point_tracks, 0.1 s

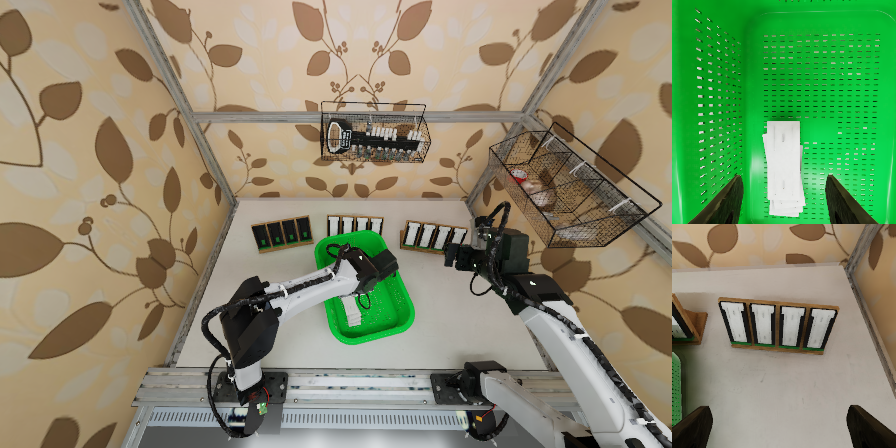R 374 75 663, 8 -21 98, 100 6 -7, 94. L 43 192 721, -11 28 95, 97 -17 16, 58. Camera 792, -1 -63 -77
0: (486.3, 265.1, 0.546)
1: (443.1, 248.1, 0.666)
2: (483.0, 250.8, 0.659)
10: (356.8, 282.5, 0.606)
11: (361.0, 281.2, 0.727)
12: (337.6, 286.5, 0.714)

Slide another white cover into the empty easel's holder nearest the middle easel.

0: (486.3, 265.1, 0.546)
1: (443.0, 248.1, 0.666)
2: (483.2, 250.8, 0.659)
10: (355.3, 280.8, 0.622)
11: (360.3, 281.9, 0.740)
12: (337.5, 287.1, 0.728)
